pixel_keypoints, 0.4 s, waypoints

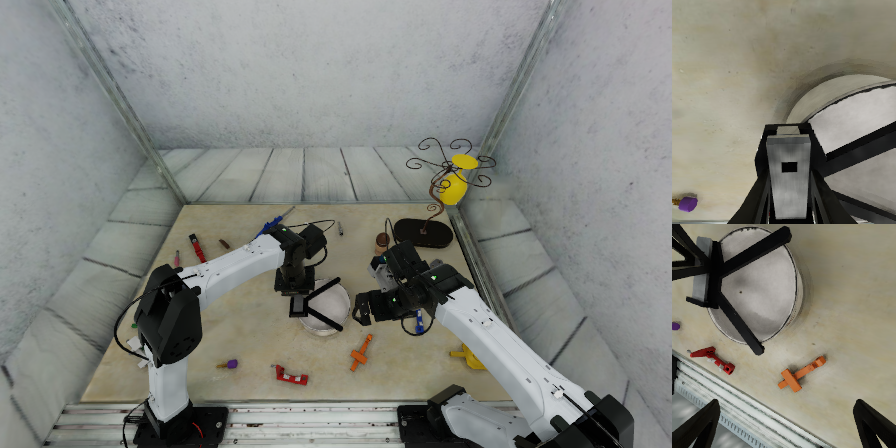R 91 216 646, -42 48 77, 89 3 46, 98. L -107 199 754, 1 65 76, 100 -3 2, 26. Camera 792, 0 -66 -75

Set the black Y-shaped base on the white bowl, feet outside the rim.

L458571500473603500453604500
